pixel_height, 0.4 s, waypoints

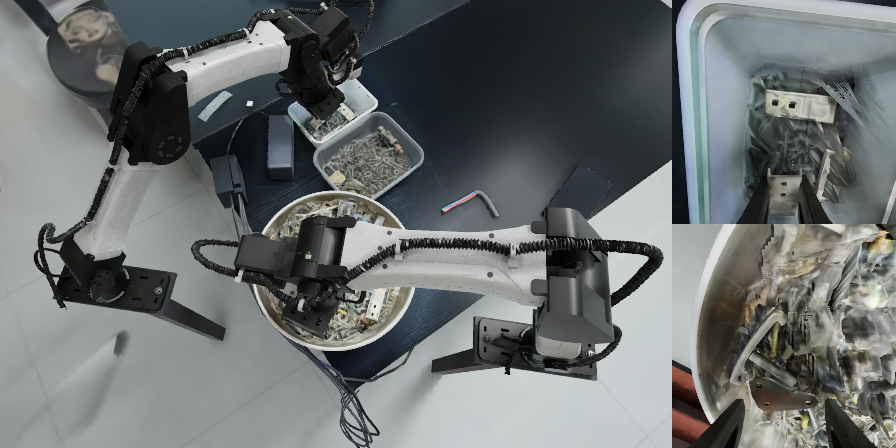R -29 663 120, -6 100 -8, 42 9 90, 57. L -23 720 544, 18 97 17, 67 0 -74, 20. Camera 770, 0 93 37, 100 0 0

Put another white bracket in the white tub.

R319310097500500497501 L323114045498500501513
